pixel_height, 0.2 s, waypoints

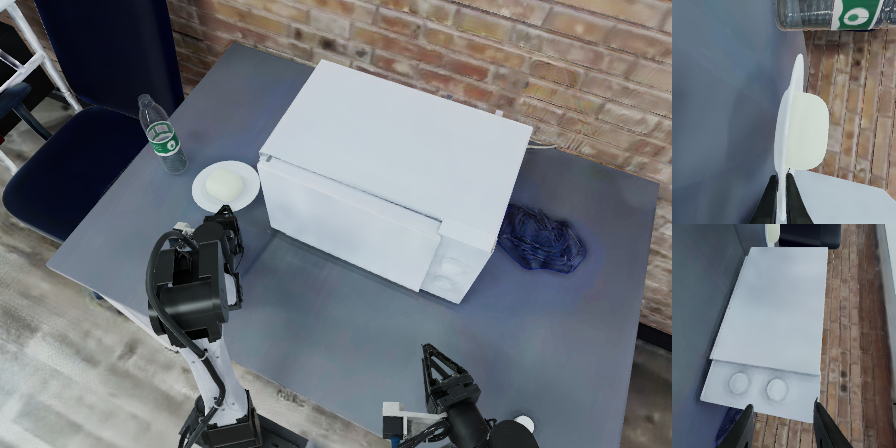R 147 753 183, -35 18 92, -8 -98 16, 40. L -245 907 546, -10 29 95, -3 -96 28, 5. Camera 971, 0 87 49, 100 0 0

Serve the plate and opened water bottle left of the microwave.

R428360212497500502501 L228199064503497501495
